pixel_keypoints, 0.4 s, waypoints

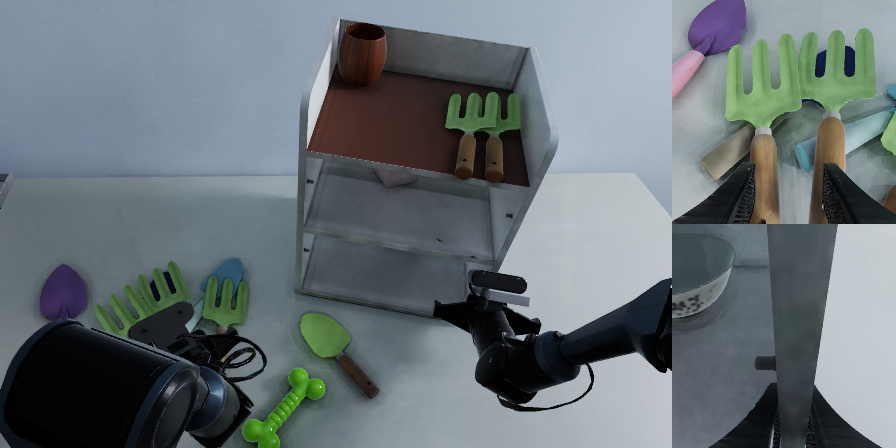R 243 123 839, 12 -32 94, 98 17 -6, 11. L -243 181 718, -54 -8 84, 79 -39 47, 38. Camera 728, 8 -70 -71

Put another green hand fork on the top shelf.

R655663499636605499647609500 L363711548366662546333681558
